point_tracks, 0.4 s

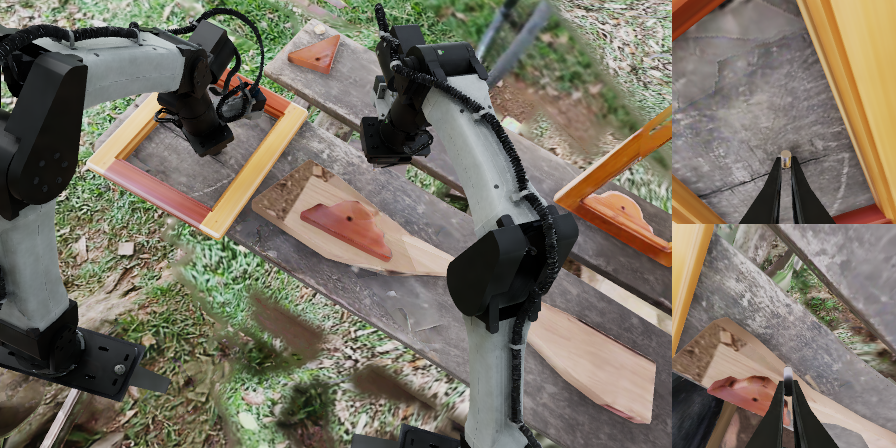R 74 -106 737, -20 32 93, 97 -5 23, 9. L -222 -139 790, -3 31 95, 56 79 -25, 10. Camera 712, 17 -39 -90
0: (403.9, 124.2, 0.626)
1: (371.6, 161.8, 0.734)
2: (387.6, 161.5, 0.740)
10: (195.7, 110.8, 0.676)
11: (218.1, 153.8, 0.786)
12: (210.2, 141.7, 0.794)

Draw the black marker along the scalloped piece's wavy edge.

0: (403.7, 124.4, 0.626)
1: (374.0, 162.0, 0.735)
2: (385.1, 161.7, 0.740)
10: (195.4, 110.7, 0.675)
11: (220.9, 157.9, 0.783)
12: (207.4, 137.2, 0.795)
